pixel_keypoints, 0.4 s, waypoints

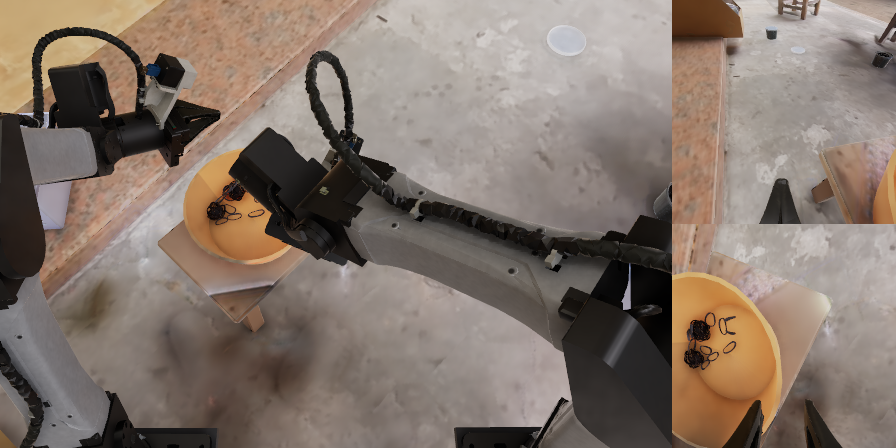R -34 3 679, -13 3 99, 91 39 11, 32. L -185 -161 781, 78 -31 55, 56 73 -38, 0. Camera 862, 0 -42 -91

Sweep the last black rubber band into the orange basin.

R484495458455485465495512466 L298366500
